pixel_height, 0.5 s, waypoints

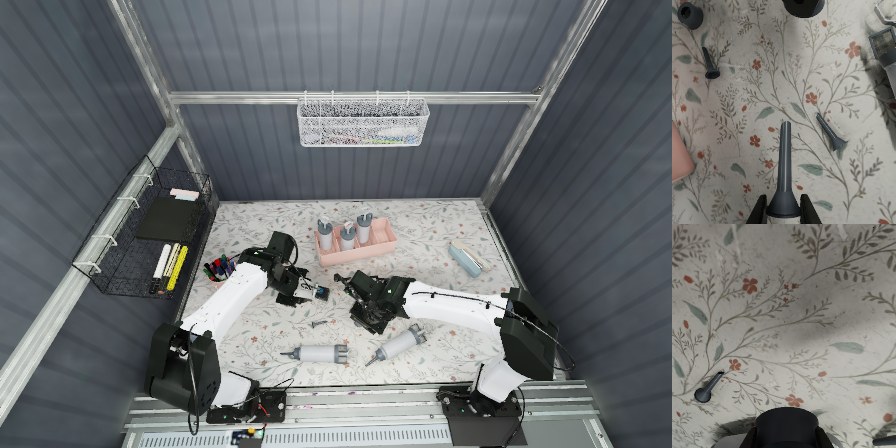R 70 817 326, -24 96 16, 81 29 -51, 31. L -77 762 375, 48 87 9, -30 27 -92, 19. Camera 900, 0 77 64, 100 0 0

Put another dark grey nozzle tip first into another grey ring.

R357309147553481523488 L314291220532510507488
